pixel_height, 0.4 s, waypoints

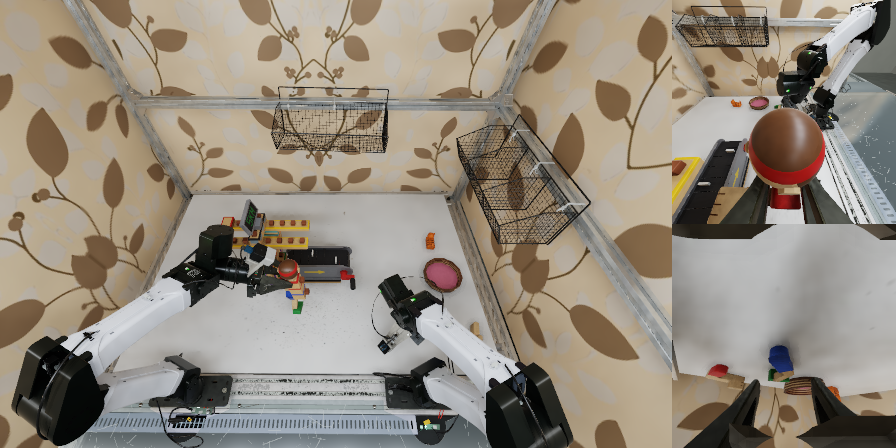R 226 804 280, 33 91 25, -60 -1 80, 55. L -118 612 323, 97 23 -5, -5 0 -100, 31. Camera 867, 0 78 63, 100 0 0

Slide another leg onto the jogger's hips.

R417325059496497495501 L288278260501501499476
